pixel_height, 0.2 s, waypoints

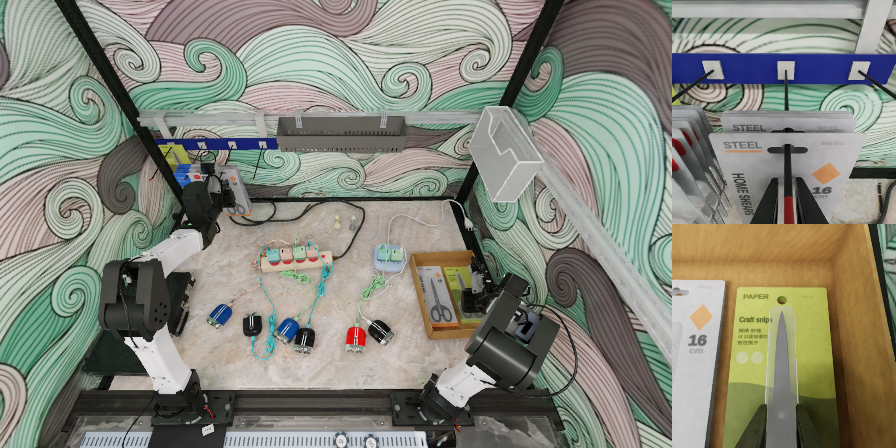R 413 857 415, -1 77 63, 100 -2 3, 20. L -367 623 691, -1 16 99, 100 0 1, 12. Camera 883, -1 77 64, 100 1 0

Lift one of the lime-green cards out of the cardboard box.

R468294026500500500494 L225182259500500500494
